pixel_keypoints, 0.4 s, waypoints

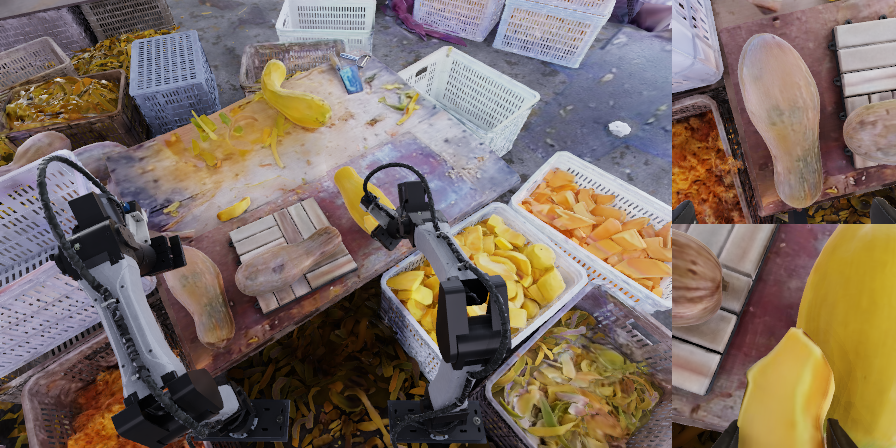R 117 16 948, -36 7 93, 66 -69 31, 45. L -367 80 724, -12 18 98, 94 -29 17, 93. Camera 927, -3 -56 -83

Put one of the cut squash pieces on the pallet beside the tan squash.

R545535518510564486513535492 L297550500353544501294572499
